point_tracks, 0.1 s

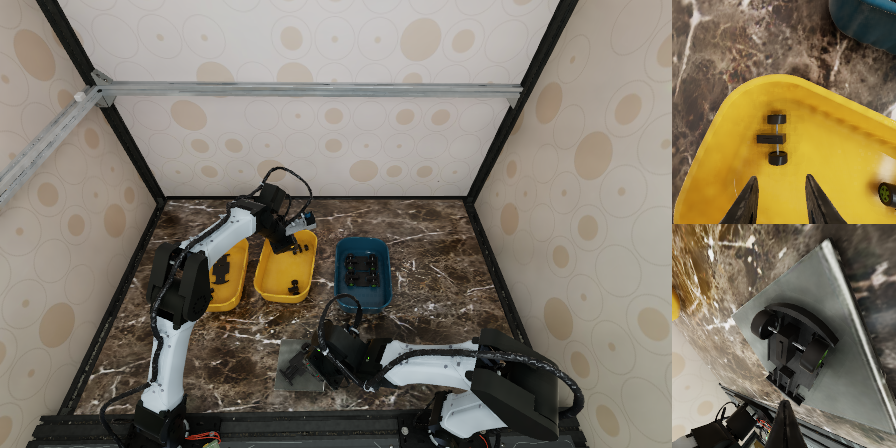R -70 342 784, -64 35 68, 60 78 17, 0. L -132 60 989, 35 37 86, 38 78 -49, 34. Camera 866, 2 -65 -76
0: (339.1, 362.2, 0.702)
1: (304.5, 362.0, 0.783)
2: (309.6, 367.9, 0.786)
10: (272.1, 229.7, 0.886)
11: (295.5, 250.8, 0.976)
12: (289.9, 236.4, 1.002)

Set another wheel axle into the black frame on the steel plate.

0: (336.6, 361.4, 0.704)
1: (302.2, 360.4, 0.785)
2: (307.2, 366.2, 0.789)
10: (272.1, 230.5, 0.896)
11: (295.2, 251.0, 0.987)
12: (289.2, 236.7, 1.013)
